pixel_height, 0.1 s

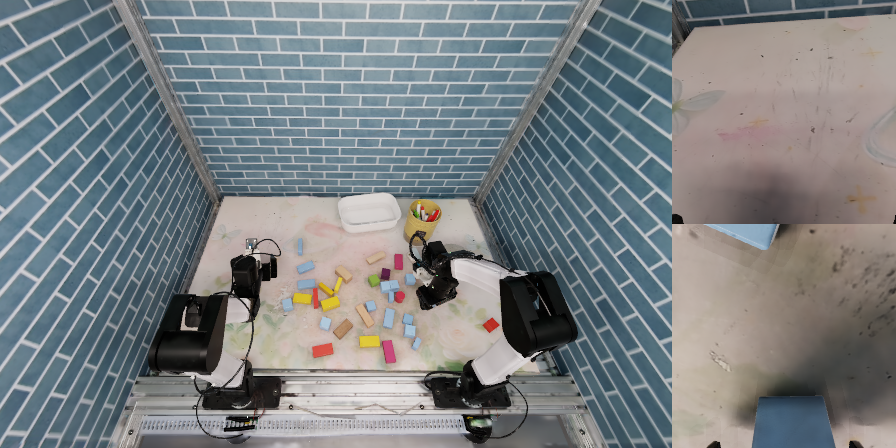R 315 858 375, 1 100 -2, 92 -1 39, 56. L -260 787 502, -13 40 91, 99 11 10, 94. Camera 884, 1 77 64, 100 -1 0

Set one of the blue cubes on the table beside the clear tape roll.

R429303017501500501460
